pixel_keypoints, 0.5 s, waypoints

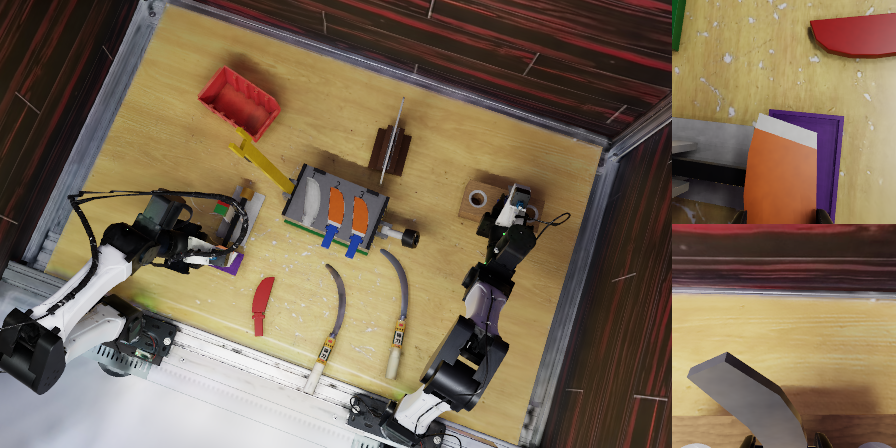R 367 -48 1407, 27 -75 60, 96 29 -7, 28. L -265 58 1399, 53 16 84, -25 97 -2, 31. Camera 1469, 0 -21 -98

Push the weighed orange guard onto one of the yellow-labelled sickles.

R663535513665467510675472511 L333530500374547500376534500
